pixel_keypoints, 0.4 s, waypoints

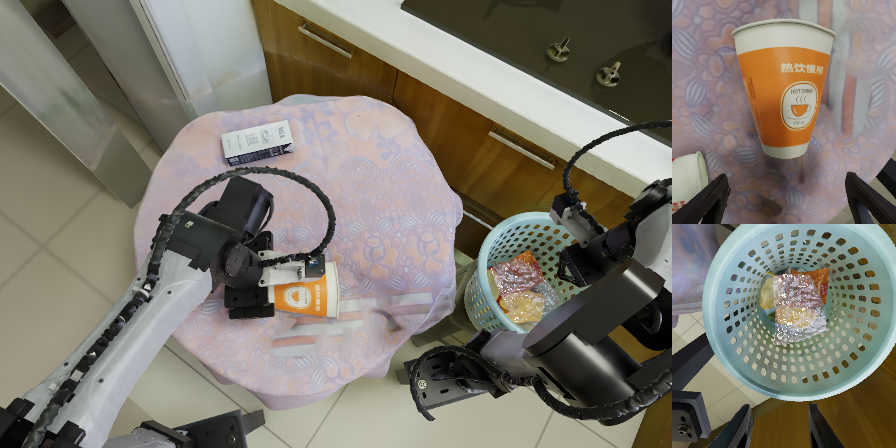R 406 79 749, -1 35 94, 94 -32 13, 40. L -112 96 709, 20 32 93, 7 94 -34, 84. Camera 806, 0 -34 -94

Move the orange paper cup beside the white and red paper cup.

R779538500720579500752559501 L418573592446635584444551574
